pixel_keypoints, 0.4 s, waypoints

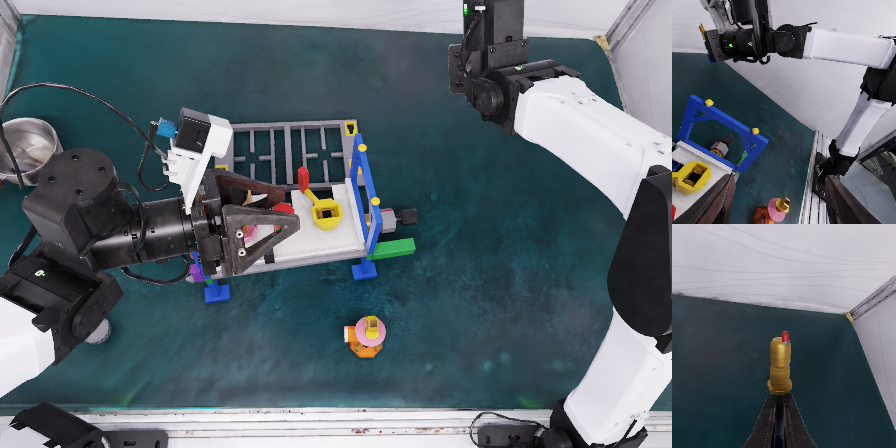R 227 -255 751, 25 -48 84, 96 2 -27, 7. L -60 -16 527, 95 -18 25, 31 49 -82, 61. Camera 724, 5 -44 -90

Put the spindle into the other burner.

R630282430613230424628232433 L334477525450438475439402497
